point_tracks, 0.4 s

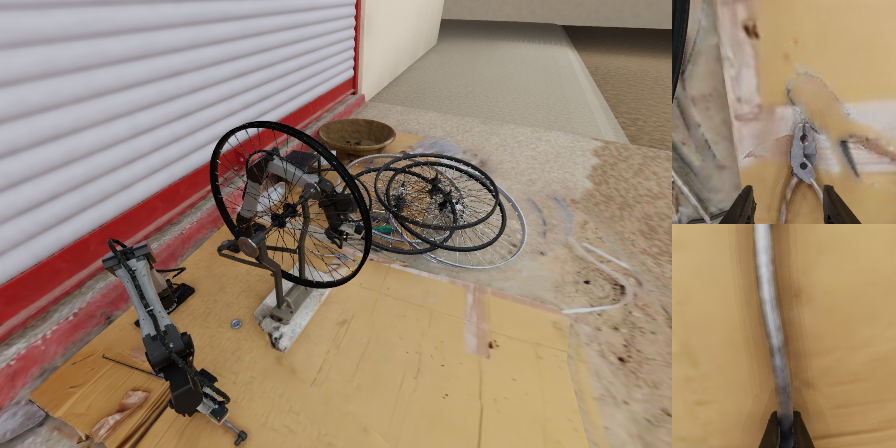R -340 483 796, 15 85 51, -54 50 -68, 9. L 26 76 1230, 28 81 52, -44 59 -68, 43. Camera 887, 0 -79 -61
0: (187.9, 382.0, 0.735)
1: (210.6, 403.9, 0.806)
2: (201.4, 414.0, 0.786)
10: (334.0, 218.4, 1.168)
11: (339.0, 247.7, 1.209)
12: (345.7, 237.9, 1.251)

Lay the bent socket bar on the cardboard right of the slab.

0: (185.1, 386.0, 0.734)
1: (207.9, 407.4, 0.805)
2: (201.8, 414.7, 0.791)
10: (333.7, 219.3, 1.168)
11: (337.1, 249.2, 1.205)
12: (344.0, 239.8, 1.251)
